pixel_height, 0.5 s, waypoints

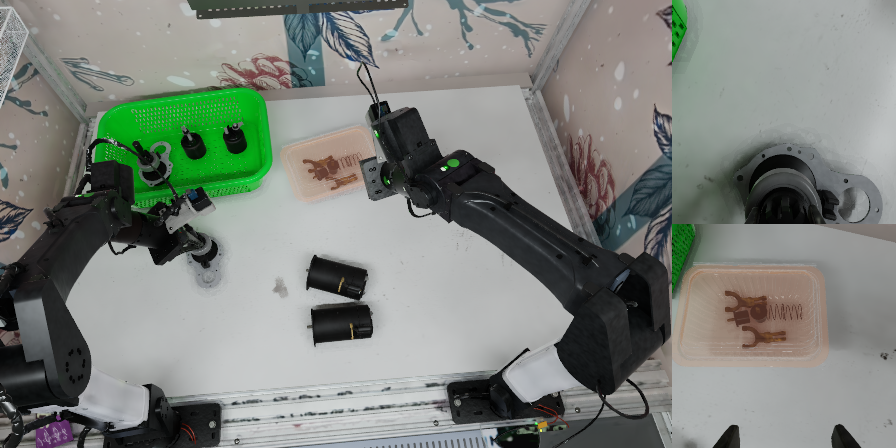R 71 653 440, -23 75 61, 94 0 35, 50. L -290 763 353, 43 87 24, 50 -1 -87, 25. Camera 847, -1 89 45, 100 1 0

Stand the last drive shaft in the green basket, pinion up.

R380169195500500500499 L178222167500492501475
